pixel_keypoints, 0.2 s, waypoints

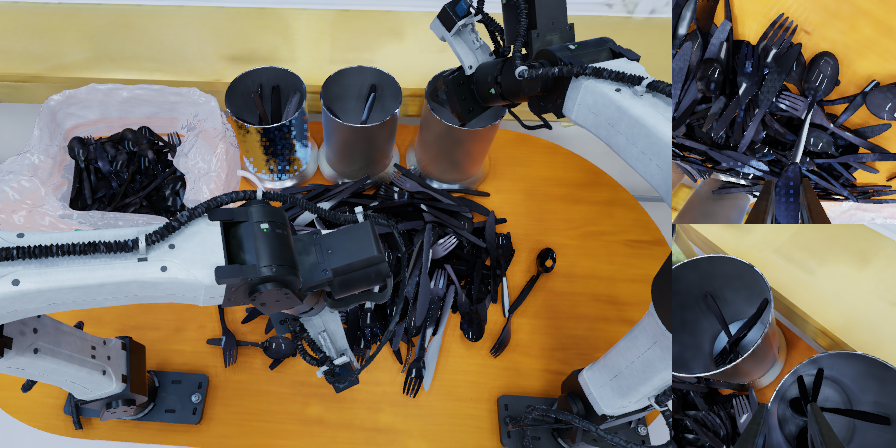R 161 -199 708, -44 -15 89, 79 -54 30, 25. L -18 101 628, 17 25 95, -90 43 4, 16. Camera 711, -2 -49 -87

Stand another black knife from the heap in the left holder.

R656293472589325482614305483 L446556442475594445488580446
